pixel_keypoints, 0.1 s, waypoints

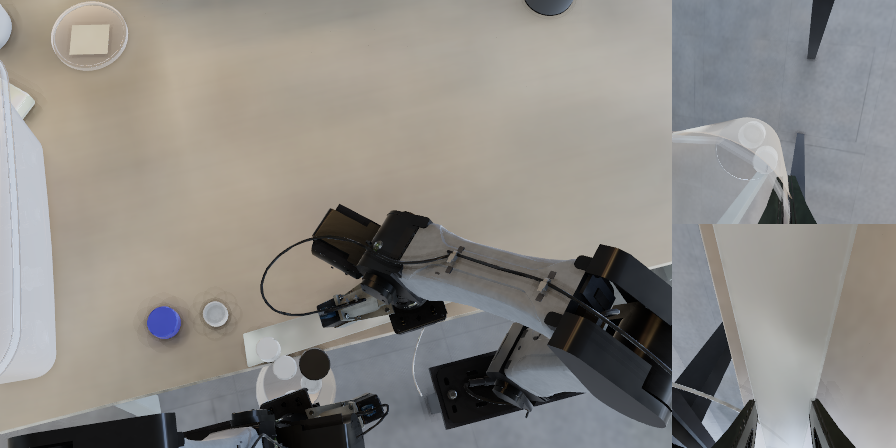R 102 96 970, 19 24 95, -29 -91 29, 38. L -31 268 1012, 23 4 97, 36 93 -12, 5. Camera 978, 0 -28 -96

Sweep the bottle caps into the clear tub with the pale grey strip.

R573601496584635502578613491 L452824500480802500475782500
